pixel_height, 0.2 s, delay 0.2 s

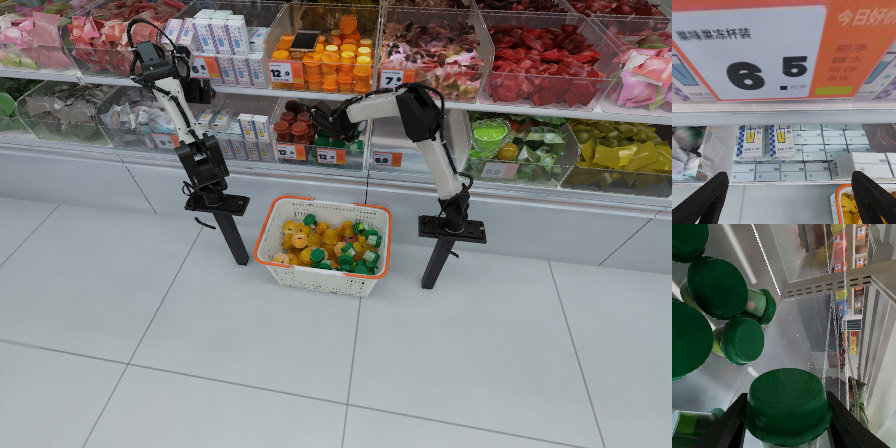R 67 671 1017, 40 39 83, 37 -90 25, 58. L -437 512 945, 14 55 82, 99 -1 -17, 94. Camera 1198, -1 78 63, 100 1 0

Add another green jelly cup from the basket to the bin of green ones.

R355129489494503515497 L199093686500500500500
